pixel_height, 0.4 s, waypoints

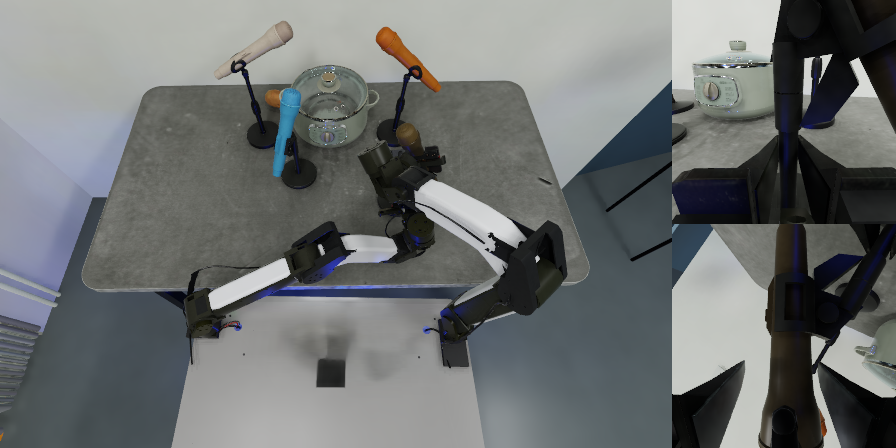R 190 649 538, 50 37 78, -82 49 29, 64. L 171 800 547, -22 1 98, 98 0 22, 15. Camera 888, -1 88 47, 100 1 0

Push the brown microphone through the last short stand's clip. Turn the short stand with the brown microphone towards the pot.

R414156252502500501499 L401173130500501500485
